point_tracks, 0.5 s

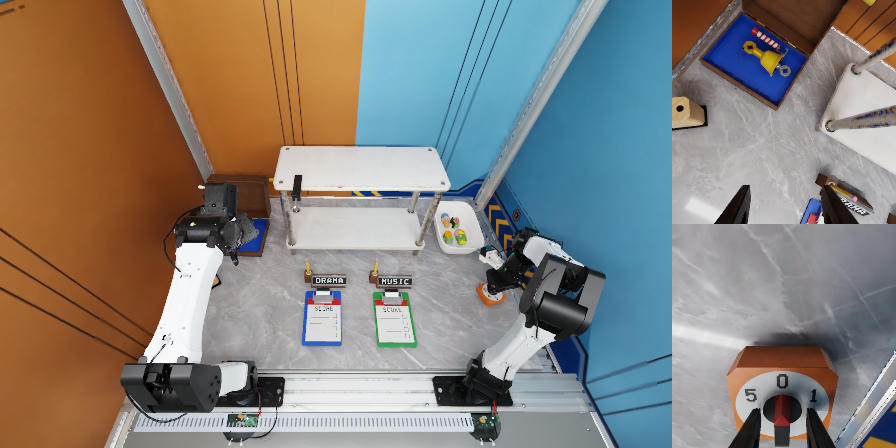R 522 213 906, 0 65 76, 97 -19 16, 30. L -259 29 741, -13 6 99, 86 -49 14, 47. Camera 863, 1 -65 -76
0: (512.6, 269.9, 0.814)
1: (488.0, 290.7, 0.902)
2: (501.4, 287.2, 0.910)
10: (228.4, 233.8, 0.622)
11: (251.0, 228.6, 0.746)
12: (228.4, 240.9, 0.736)

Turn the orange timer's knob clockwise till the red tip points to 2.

10: (222.3, 228.2, 0.680)
11: (244.4, 225.5, 0.804)
12: (225.4, 240.5, 0.793)
